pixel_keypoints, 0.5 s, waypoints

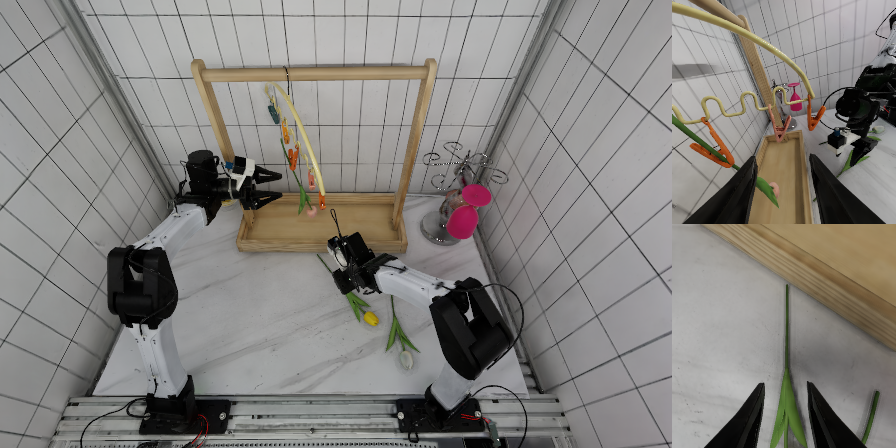R 22 155 920, -29 22 93, 83 -43 36, 40. L -153 -99 818, 100 -7 7, 9 91 -41, 53. Camera 879, 0 -64 -76

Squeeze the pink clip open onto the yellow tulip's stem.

R519573521498583521512570517 L395447500442463498441423502
